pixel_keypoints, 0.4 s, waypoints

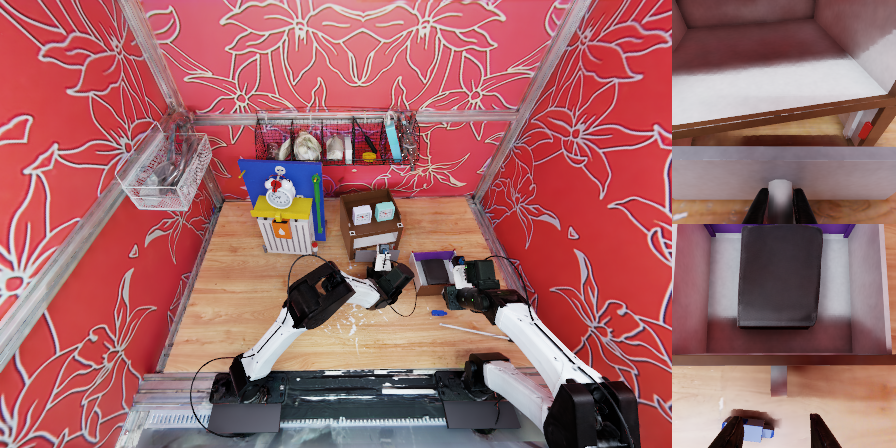R 361 222 844, -2 19 98, 100 -5 3, 42. L 150 132 978, -3 -45 89, 100 -1 3, 14. Camera 862, -1 -66 -75

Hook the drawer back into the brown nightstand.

R635611500605607500626605500 L548587508546554506540554506
